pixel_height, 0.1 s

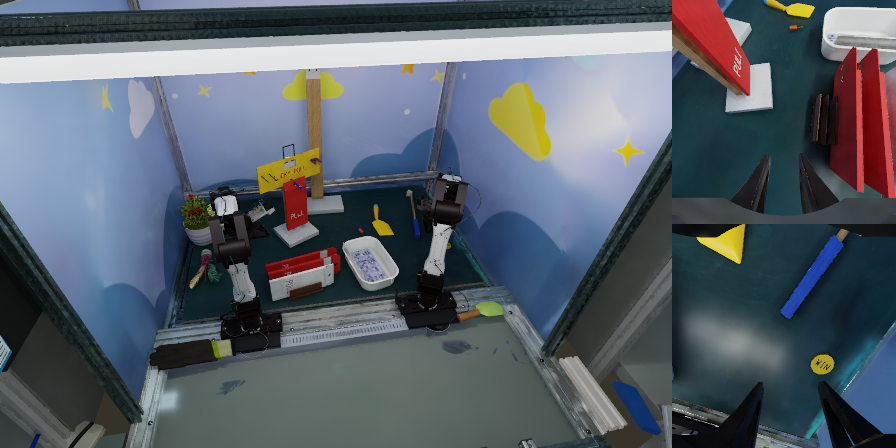R 391 953 1161, -9 99 11, 85 2 53, 60. L -265 882 1060, 55 75 38, 51 6 -86, 31. Camera 1051, 0 62 78, 100 0 0

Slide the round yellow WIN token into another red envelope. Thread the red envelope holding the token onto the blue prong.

R442232079493515494501 L265236169487500516501
